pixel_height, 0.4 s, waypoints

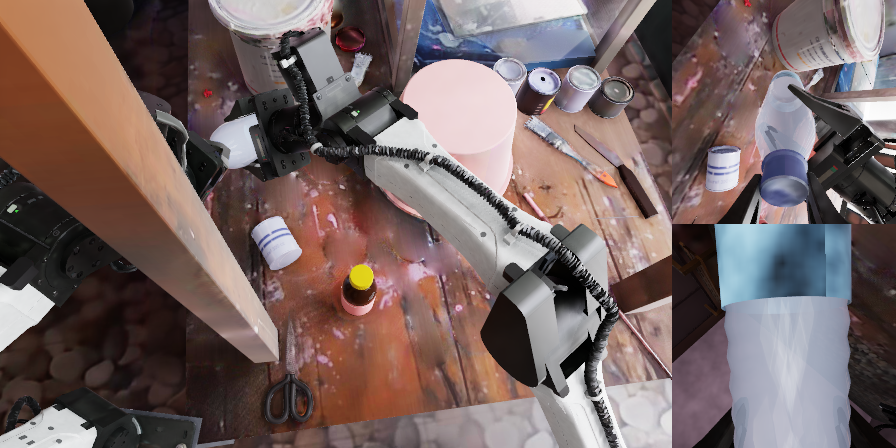R -132 556 364, -76 60 24, 27 62 -73, 59. L -147 492 294, 26 68 68, 59 -67 44, 31. Camera 718, 0 92 39, 100 0 0

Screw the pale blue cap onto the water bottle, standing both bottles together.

R227143184500493506460 L217166212513544547469
